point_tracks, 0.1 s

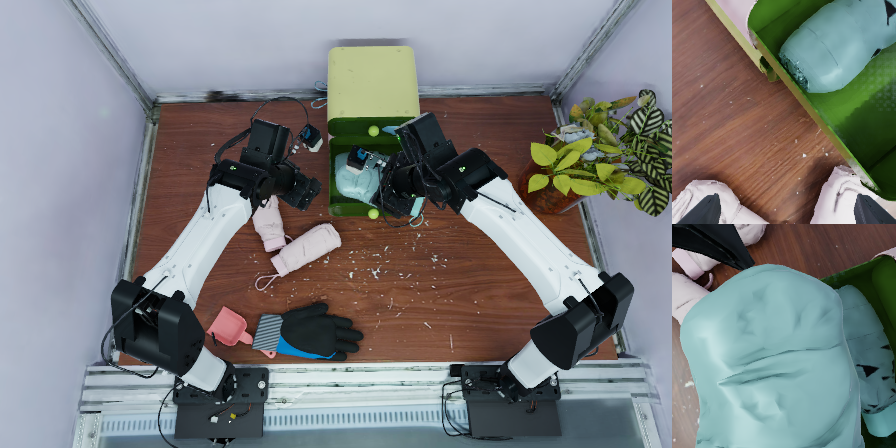R 85 -67 785, -44 4 90, 38 -89 23, 52. L -71 -93 841, 35 -10 93, 79 57 -23, 71. Camera 927, -2 -35 -93
0: (416.9, 181.6, 0.678)
1: (372.5, 205.9, 0.777)
2: (385.5, 174.3, 0.794)
10: (274.5, 180.1, 0.729)
11: (319.0, 192.2, 0.831)
12: (286.1, 168.6, 0.852)

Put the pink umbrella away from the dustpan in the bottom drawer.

0: (416.2, 154.4, 0.705)
1: (376.0, 184.8, 0.800)
2: (377.3, 168.1, 0.812)
10: (269.2, 193.6, 0.738)
11: (307.2, 198.0, 0.850)
12: (266.5, 189.0, 0.862)
